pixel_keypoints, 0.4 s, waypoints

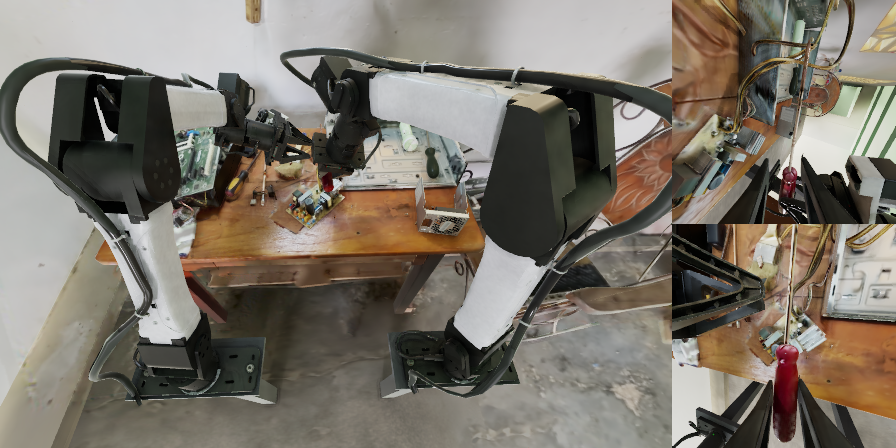R -20 -109 592, -30 33 90, 95 4 30, 23. L -66 -175 640, 88 11 46, 41 -65 -64, 29. Camera 560, 2 -58 -81

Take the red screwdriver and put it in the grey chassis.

R563356595537397597545397582 L404335482455372535438389530
